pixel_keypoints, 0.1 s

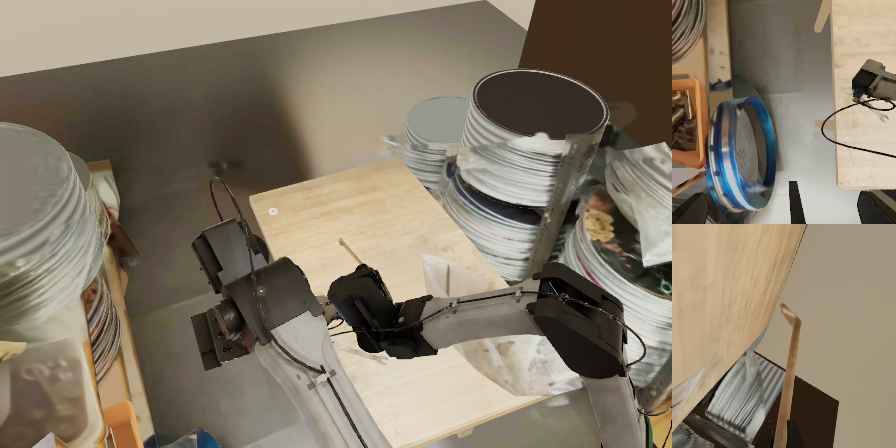R 51 88 1024, -6 -49 87, -44 -77 -46, 10. L -114 147 743, -17 30 94, 93 -25 25, 92. Camera 933, 1 -71 -71

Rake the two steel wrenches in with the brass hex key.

R513620538512568532506558537 L419643500
